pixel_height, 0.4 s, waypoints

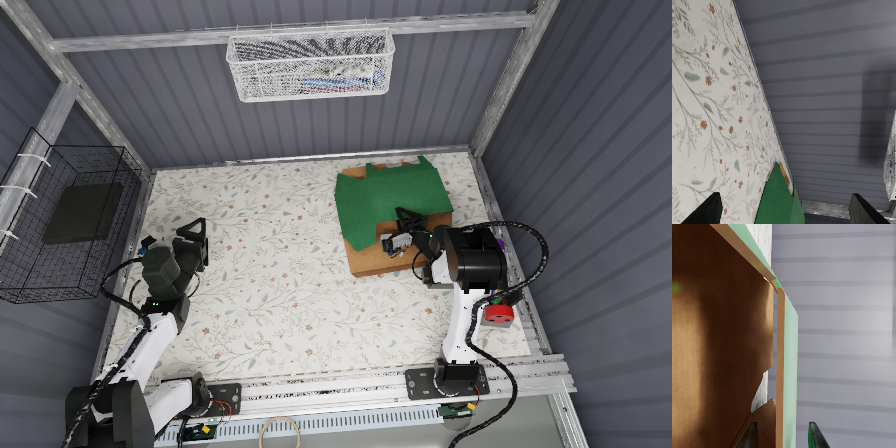R 176 899 563, -52 10 85, -3 -99 10, 28. L -352 778 439, 11 26 96, 20 -95 23, 72. Camera 962, -1 86 51, 100 1 0

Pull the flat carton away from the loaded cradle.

R399213066500500501472 L202231184500500500499
